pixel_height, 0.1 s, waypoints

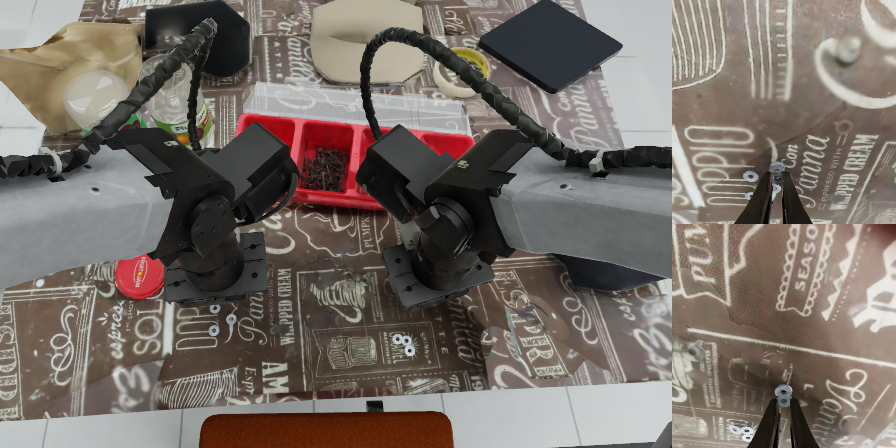R 115 537 168, 0 100 0, 95 0 30, 10. L -111 535 164, -1 100 -1, 99 1 13, 10. Camera 559, 2 90 43, 100 -2 0

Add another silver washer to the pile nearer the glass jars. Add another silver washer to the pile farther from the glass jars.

R423290023499500500509 L230292023499500500509
